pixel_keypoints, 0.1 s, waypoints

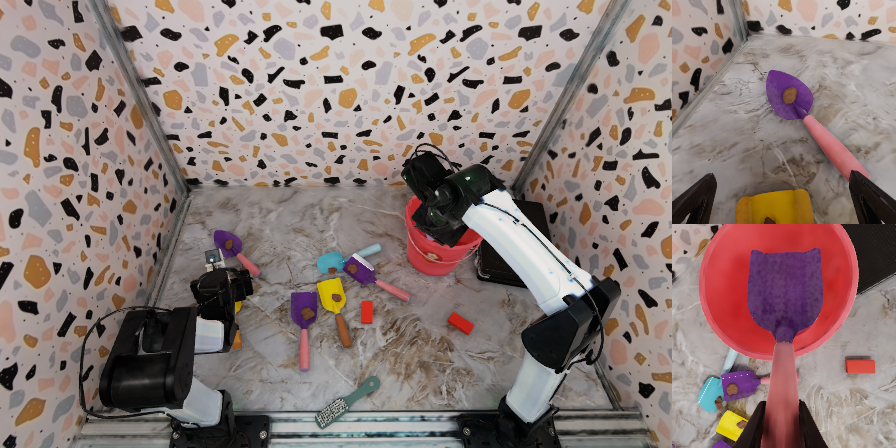R 226 14 779, 19 25 95, 75 58 -31, 22. L -297 135 920, -25 -39 89, 96 -20 19, 93. Camera 871, 0 -65 -76

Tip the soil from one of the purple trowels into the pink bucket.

R604497481601508478608517486
